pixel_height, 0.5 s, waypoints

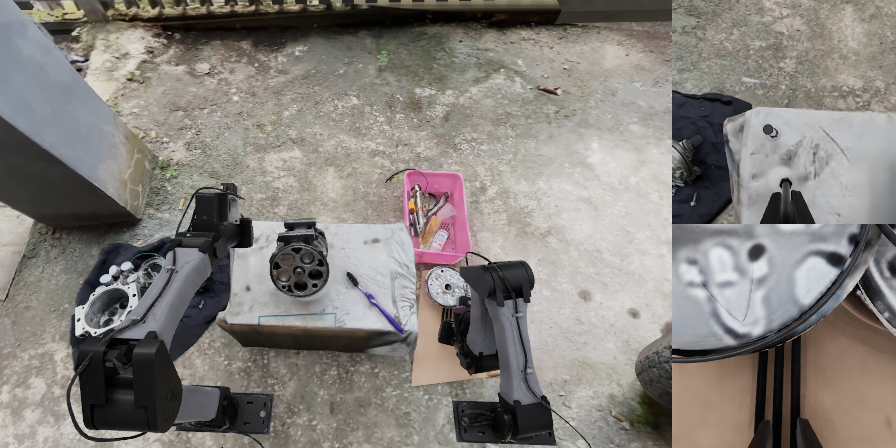R 336 1067 181, 6 88 47, 97 5 -22, 17. L -251 749 367, 3 83 56, 100 -3 -1, 7. Camera 1106, -2 89 45, 100 2 0

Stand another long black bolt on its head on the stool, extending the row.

R453331037495502496499 L239232347498498503493
